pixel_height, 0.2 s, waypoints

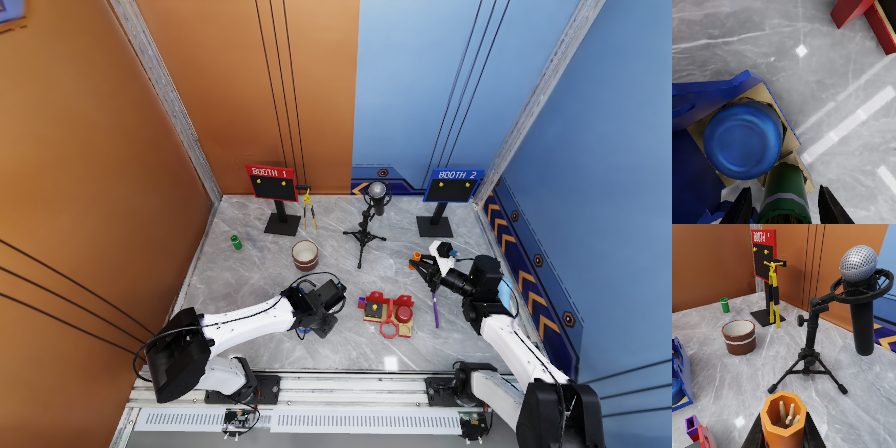R 227 688 419, -74 17 65, 66 -1 75, 21. L -42 834 298, 18 95 24, 75 2 -66, 43. Camera 892, 0 78 63, 100 1 0

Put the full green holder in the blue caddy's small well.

R416260204500500500494 L321321071499501502500
